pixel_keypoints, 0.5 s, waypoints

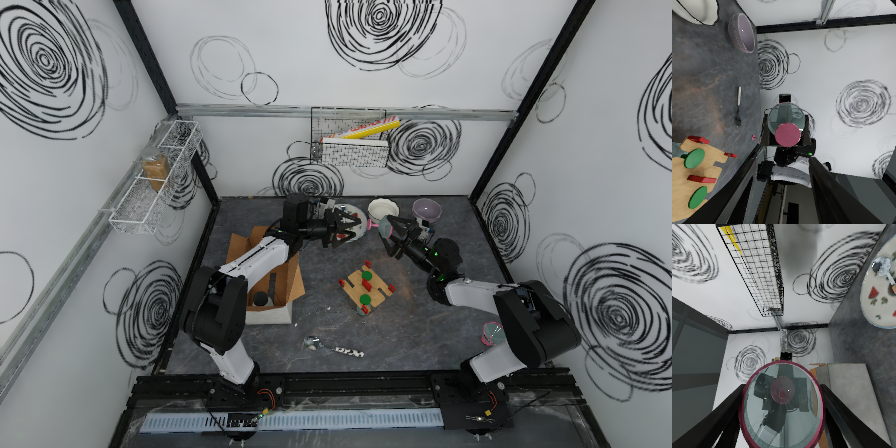R 151 7 823, -70 -63 34, -20 63 75, 70. L 51 11 802, 96 -2 28, 20 -65 -73, 55. Camera 884, 2 -64 -77

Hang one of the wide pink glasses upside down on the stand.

R583544500555491505546516497 L491502511533488516528510509
